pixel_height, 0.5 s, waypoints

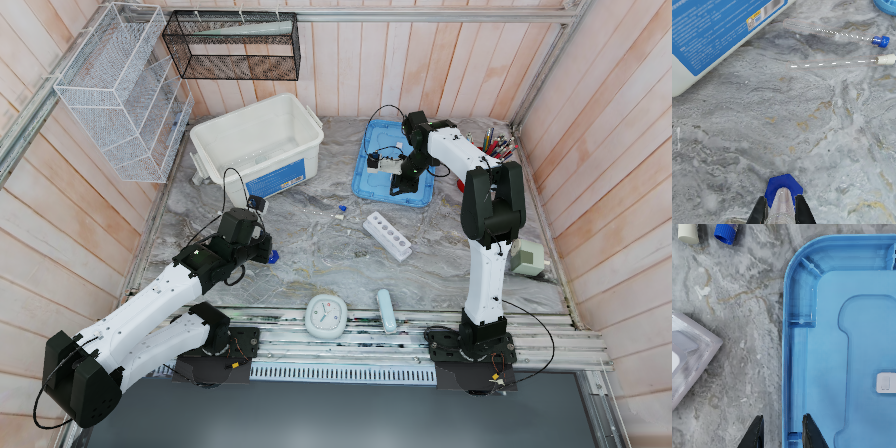R 151 804 601, -33 94 7, 21 0 98, 22. L -193 764 428, 20 71 67, 96 -1 -28, 15. Camera 880, -1 86 52, 100 1 0

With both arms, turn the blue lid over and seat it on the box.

R394189076500500500499 L250210222498484492496
